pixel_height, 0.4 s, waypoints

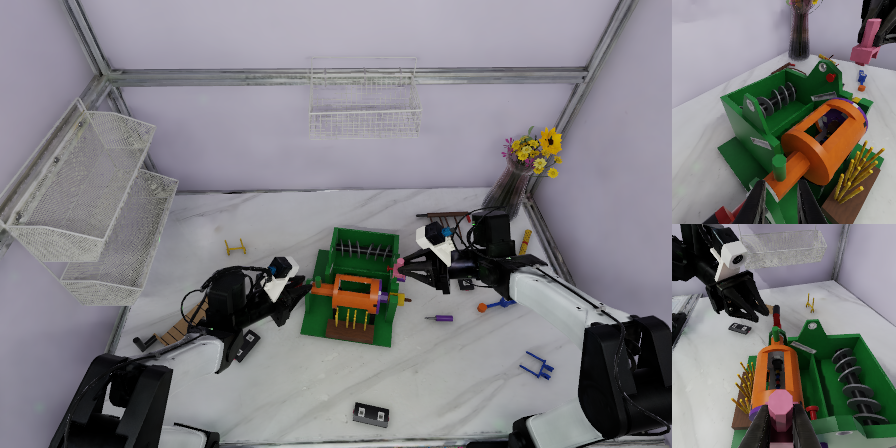R 146 677 448, -94 31 16, 18 3 98, 13. L -68 731 437, 76 26 59, 61 3 -79, 23. Camera 878, 0 77 64, 100 0 0

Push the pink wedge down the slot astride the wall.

R402277174505497505487 L303284148500500500501
